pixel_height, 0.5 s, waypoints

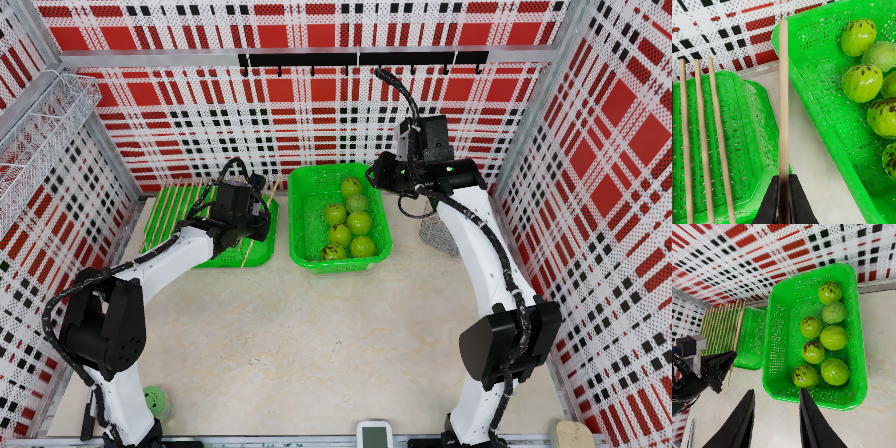R 80 558 592, -46 60 65, 85 51 13, 31. L -197 734 630, 19 65 74, 95 6 -30, 6. Camera 903, -1 77 64, 100 1 0

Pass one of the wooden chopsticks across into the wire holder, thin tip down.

R342177346483472532499 L274215253553540509494
